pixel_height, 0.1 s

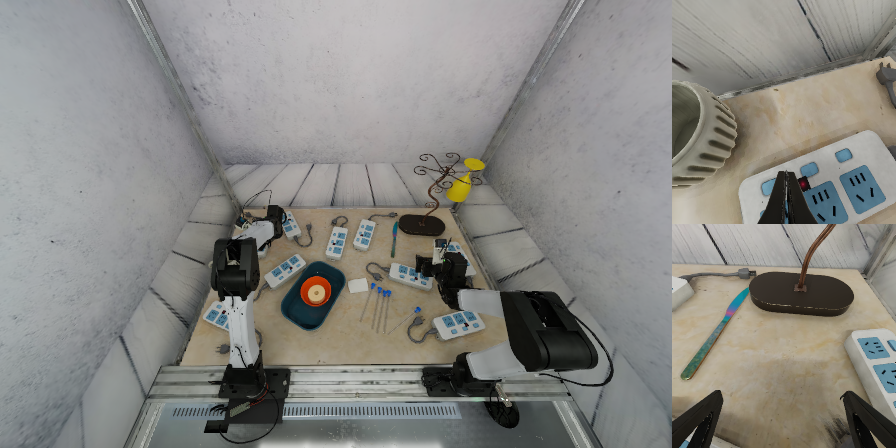R 373 724 452, 6 48 88, 100 -5 -4, 96. L -367 731 543, -73 63 25, 31 -2 95, 0. Camera 801, 0 75 66, 100 0 0

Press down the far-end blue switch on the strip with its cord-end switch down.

R430257077 L252239085507501497500
